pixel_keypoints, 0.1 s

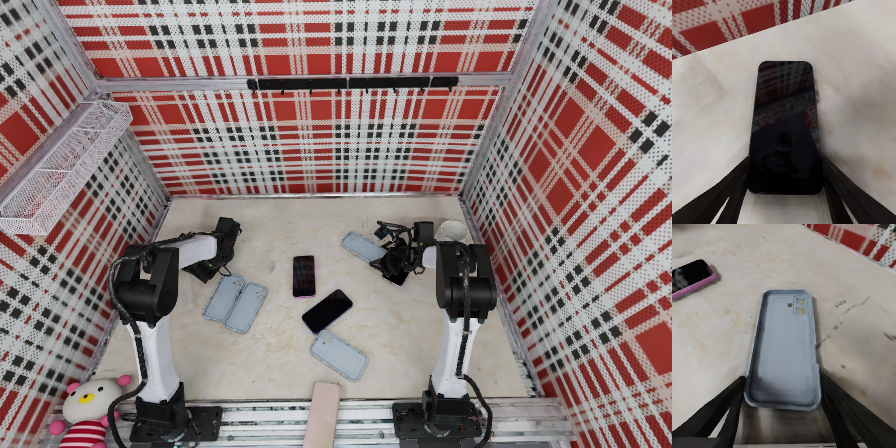R 142 106 1040, -64 6 77, 57 -63 53, 74. L -429 134 1016, -62 28 73, 39 -70 60, 71. Camera 881, 0 -64 -77

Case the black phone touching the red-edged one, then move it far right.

R573548496538560501551535495 L377540473374539473356568480
